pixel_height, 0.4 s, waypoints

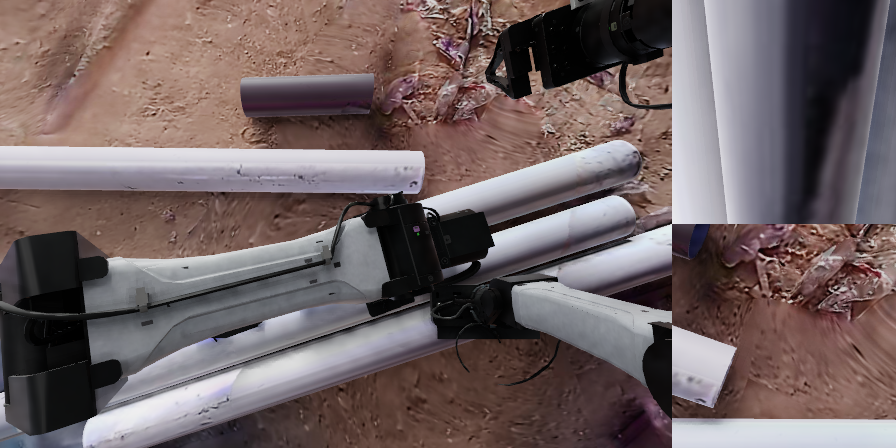R 229 341 251, -10 92 38, 94 -3 34, 94. L 59 522 24, 1 100 0, 32 0 -95, 94. Camera 696, 0 99 17, 100 0 0

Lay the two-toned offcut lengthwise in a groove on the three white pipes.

R406068260492439477501 L294224225503460497501
